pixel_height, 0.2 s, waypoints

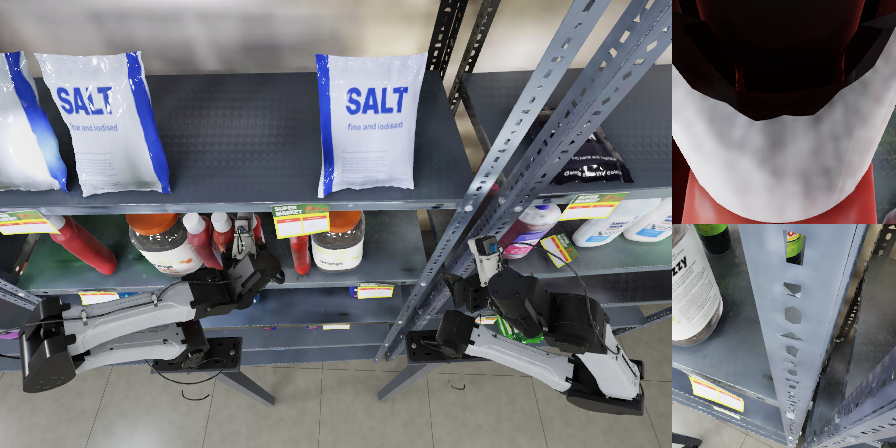R 280 696 308, -33 57 76, 92 2 39, 80. L -193 759 408, -6 42 90, 100 5 5, 43. Camera 1302, 1 86 52, 100 -2 0

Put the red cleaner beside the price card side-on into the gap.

R462270607500500500499 L247241545504497500457
